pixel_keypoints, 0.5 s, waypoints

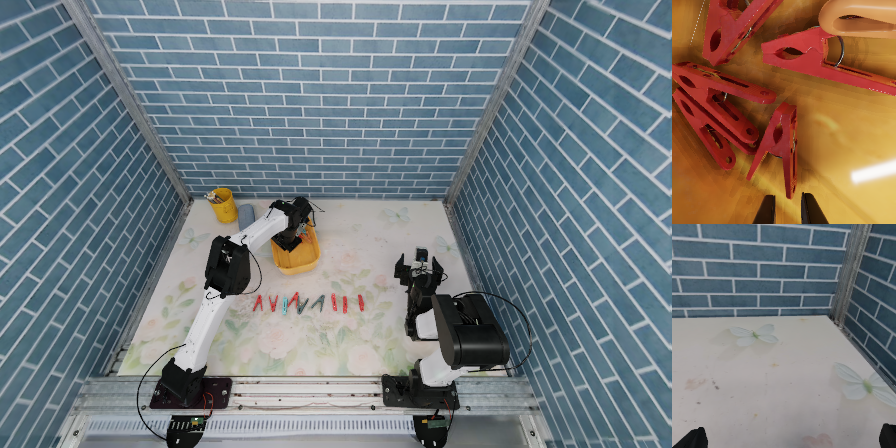R 265 113 890, 21 -65 73, 97 9 -20, 92. L -200 82 1037, -29 44 85, 74 67 -9, 15. Camera 879, 1 -64 -77

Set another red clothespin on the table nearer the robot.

R581598500564549500599555500 L453518520452544516443532517
